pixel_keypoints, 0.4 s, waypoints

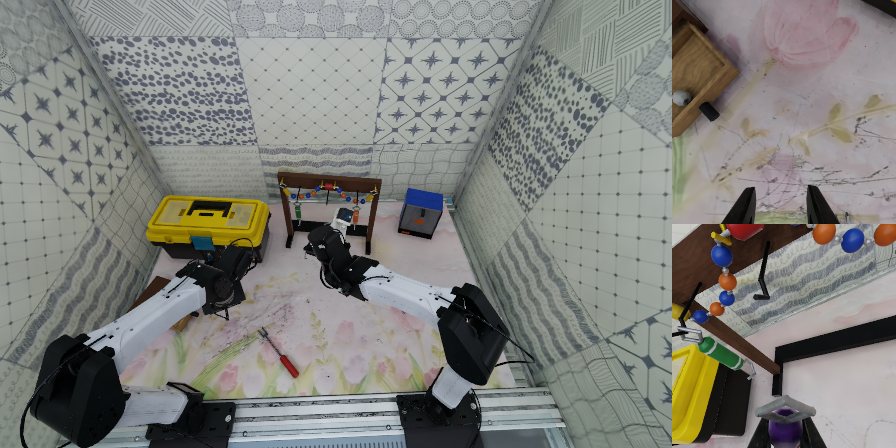R -35 27 820, -20 -43 88, 87 34 36, 16. L -313 209 803, -30 35 89, 87 -28 41, 32. Camera 876, 2 -64 -77

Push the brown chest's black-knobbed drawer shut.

R485538508486501512492502496 L375610528380607522362629507
